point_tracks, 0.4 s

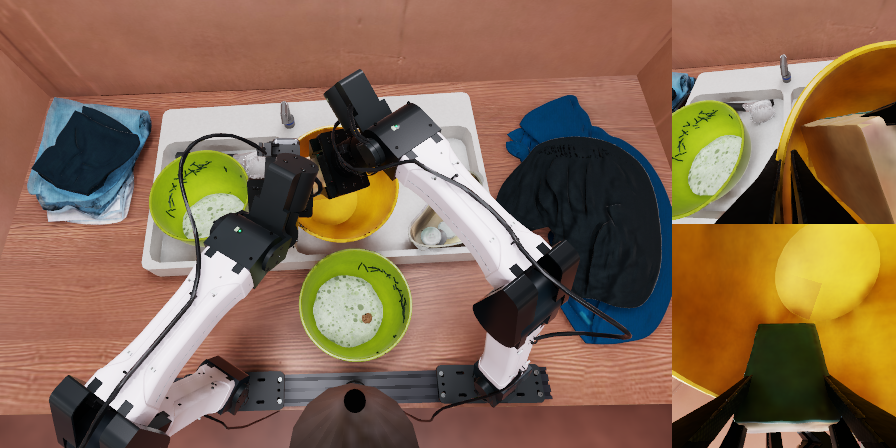R -30 -89 714, -52 14 84, 32 95 4, 55. L -94 -83 708, -8 -50 86, 100 1 9, 6. Camera 887, -4 -38 -93
0: (357.2, 154.7, 0.613)
1: (312.3, 154.1, 0.712)
2: (325.7, 193.9, 0.715)
10: (279.7, 209.2, 0.604)
11: (290.1, 177.3, 0.709)
12: (275.5, 177.0, 0.706)

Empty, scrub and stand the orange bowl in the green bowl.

0: (378.9, 138.0, 0.600)
1: (345.7, 144.2, 0.711)
2: (352.0, 162.6, 0.715)
10: (281.1, 210.0, 0.604)
11: (290.1, 177.6, 0.708)
12: (278.7, 177.2, 0.706)
